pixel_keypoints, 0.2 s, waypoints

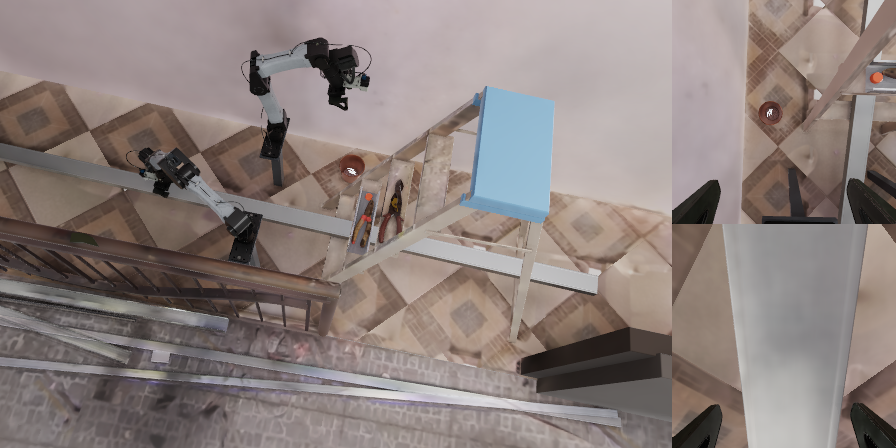R -743 -164 2187, -10 38 92, 25 -88 39, 92. L 40 -461 1793, 38 42 83, -17 91 -38, 92. Camera 2201, 7 -37 -92

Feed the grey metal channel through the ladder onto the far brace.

R329428504330462505339430504
